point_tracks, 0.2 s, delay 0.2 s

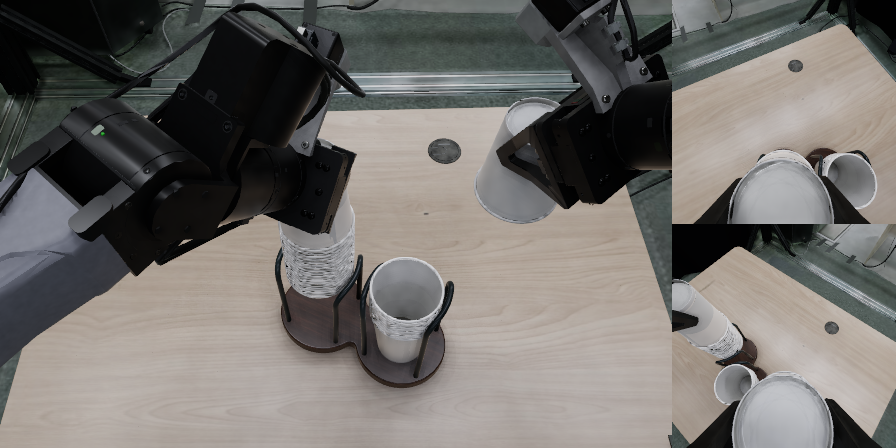R 162 -72 510, -44 -8 89, 77 -54 34, 59. L -20 -48 566, 33 -11 94, 89 35 -27, 51. Camera 718, -3 -56 -83
0: (673.6, 125.0, 0.403)
1: (503.3, 159.2, 0.497)
2: (568.5, 111.2, 0.524)
10: (253.4, 176.3, 0.453)
11: (350.0, 184.1, 0.556)
12: (279.3, 157.6, 0.575)

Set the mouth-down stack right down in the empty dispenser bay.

0: (673.5, 125.0, 0.403)
1: (503.9, 158.8, 0.497)
2: (568.1, 111.6, 0.524)
10: (257.2, 187.5, 0.465)
11: (349.6, 190.4, 0.568)
12: (284.5, 166.4, 0.586)
